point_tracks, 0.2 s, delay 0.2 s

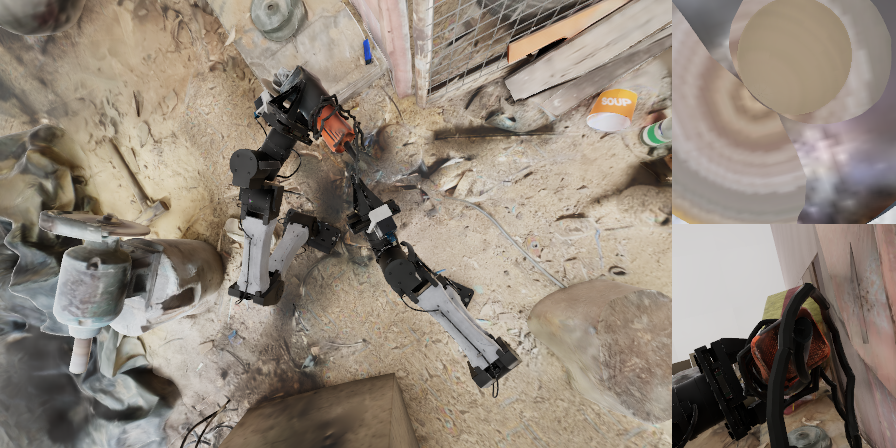R 39 -85 642, -42 -87 -27, 89 -45 4, 4. L -52 -258 651, 55 -79 -27, -53 -9 -84, 54. Camera 1118, -21 2 -98
0: (380.3, 233.3, 0.674)
1: (350.8, 182.9, 0.641)
2: (361.6, 177.5, 0.642)
10: (278.6, 145.0, 0.684)
11: (297.5, 84.6, 0.620)
12: (320.3, 100.4, 0.682)

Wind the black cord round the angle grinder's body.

0: (387.5, 242.9, 0.556)
1: (356.4, 180.0, 0.519)
2: (367.1, 174.6, 0.524)
10: (275.4, 145.5, 0.668)
11: (299.3, 88.8, 0.607)
12: (308.6, 92.6, 0.637)
